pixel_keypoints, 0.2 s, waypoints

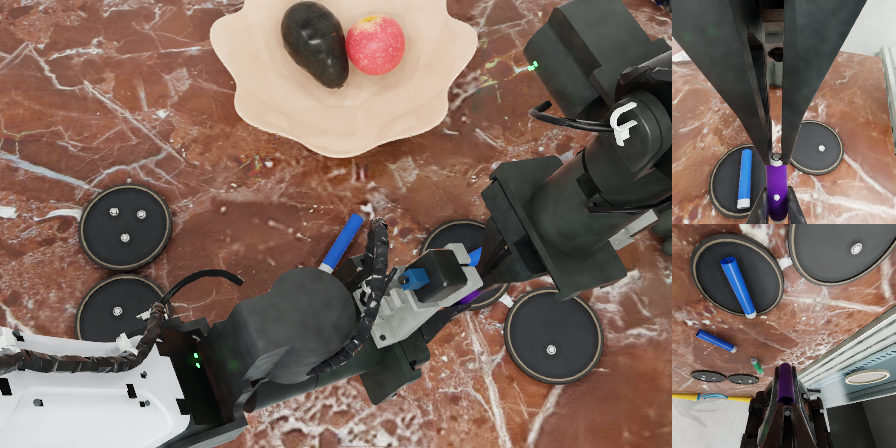R 119 41 618, -44 50 75, 40 85 -34, 6. L 94 64 649, 85 -21 49, 40 86 -33, 13. Camera 718, -1 -35 -94

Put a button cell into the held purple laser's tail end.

R757456501646560499658598502 L490678499622639502607596499
